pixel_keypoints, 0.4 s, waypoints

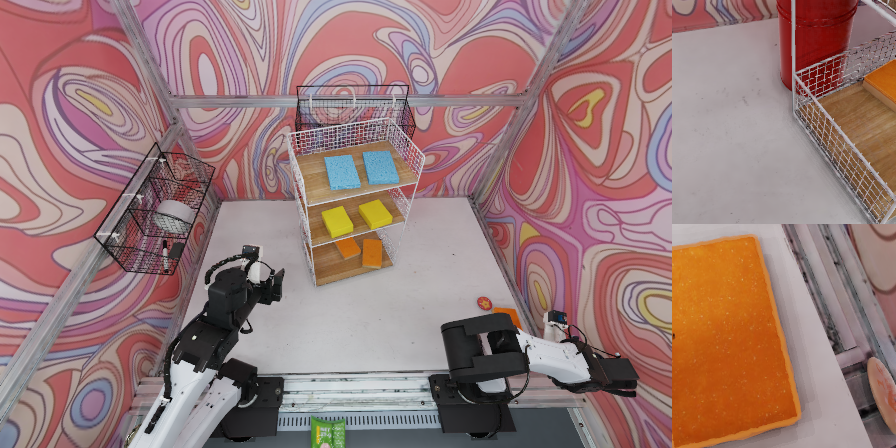R 546 331 755, 27 6 96, 94 20 -28, 91. L -185 120 724, 17 -41 90, 98 15 -12, 90. Camera 884, 0 -64 -77

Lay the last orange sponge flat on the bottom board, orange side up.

R725726480672684478720692498 L405614498450576494408562499
